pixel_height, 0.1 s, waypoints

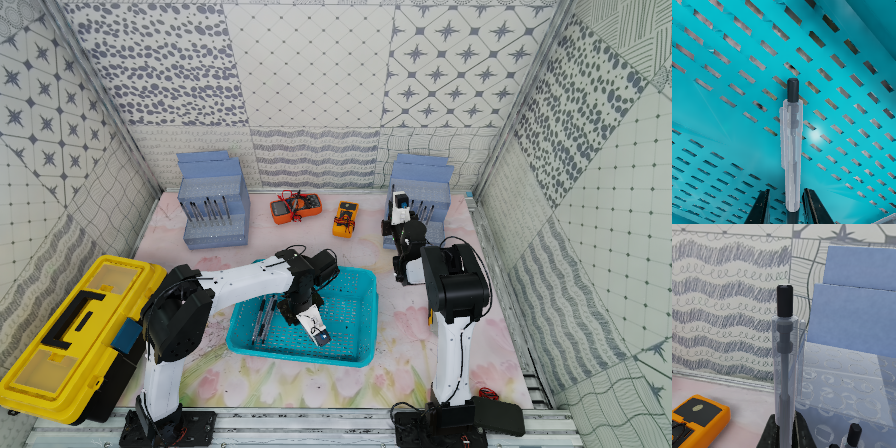R 174 745 681, -15 -1 99, 99 -7 15, 8. L -84 849 366, -1 100 -1, -82 -1 -57, 22. Camera 888, 0 78 63, 100 -1 0

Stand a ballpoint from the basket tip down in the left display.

R393205144502498500492 L302319028501498500499
